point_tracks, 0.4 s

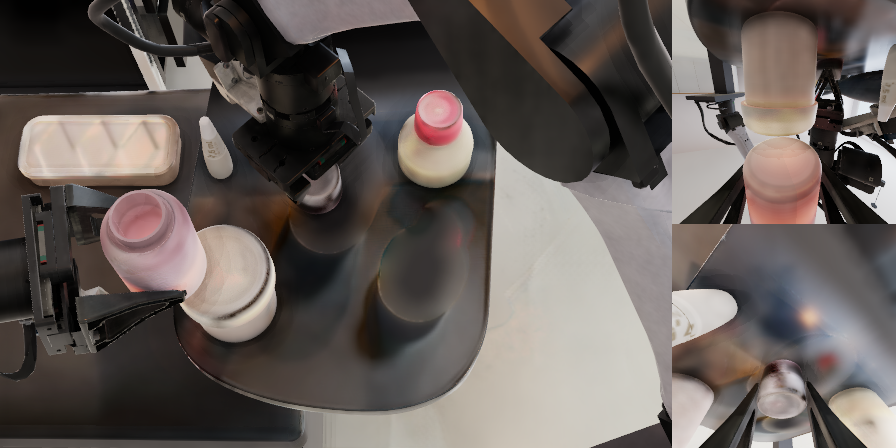R -20 -43 780, 6 42 91, 71 -66 26, 44. L -128 24 653, 96 -15 22, -24 -87 42, 62. Camera 1328, -5 -41 -91
0: (299.5, 99.6, 0.672)
1: (286.7, 198.3, 0.772)
2: (338.8, 151.1, 0.788)
10: (-11.8, 284.7, 0.626)
11: (152.4, 208.2, 0.670)
12: (169.7, 307.9, 0.635)

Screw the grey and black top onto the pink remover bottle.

0: (296.3, 89.3, 0.660)
1: (283.4, 187.8, 0.762)
2: (333.7, 142.5, 0.778)
10: (-12.0, 284.8, 0.626)
11: (156.2, 231.7, 0.661)
12: (165.0, 282.3, 0.644)
